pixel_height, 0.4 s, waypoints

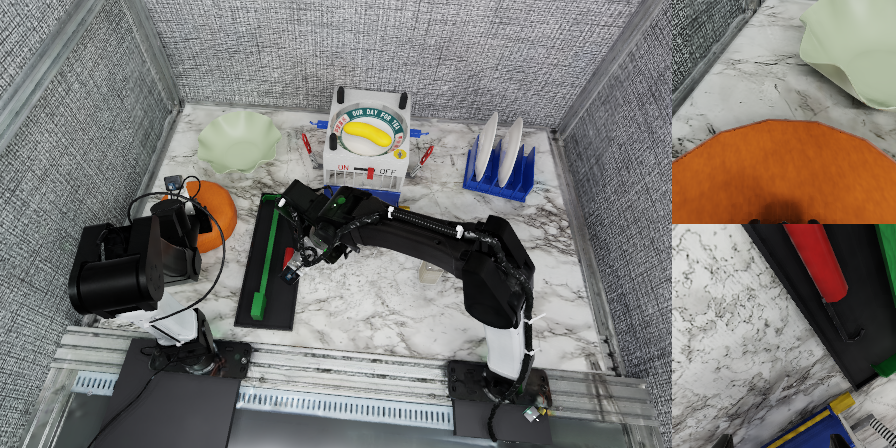R -26 752 407, -14 93 35, -76 -33 56, 45. L -341 795 531, -18 42 89, 98 0 20, 21. Camera 871, 1 86 51, 100 -1 0

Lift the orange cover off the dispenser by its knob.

R304251106496466476499 L191206074502501500479
